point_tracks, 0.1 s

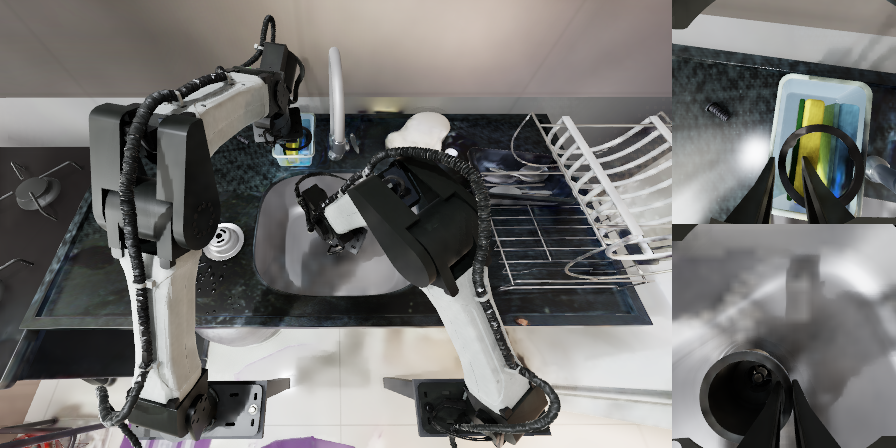R 39 31 751, 24 11 96, 86 43 -27, 12. L -132 -211 672, -9 -2 100, 99 -14 9, 28. Camera 559, 1 -46 -89
0: (340.2, 231.9, 0.635)
1: (345.2, 232.9, 0.755)
2: (355.5, 238.1, 0.746)
10: (275.5, 119.1, 0.553)
11: (291.6, 135.7, 0.674)
12: (271.8, 137.9, 0.670)

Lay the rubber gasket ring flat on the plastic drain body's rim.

0: (339.3, 229.5, 0.640)
1: (343.8, 230.5, 0.760)
2: (353.2, 235.3, 0.753)
10: (273.2, 120.6, 0.550)
11: (288.8, 137.6, 0.671)
12: (270.8, 139.9, 0.667)
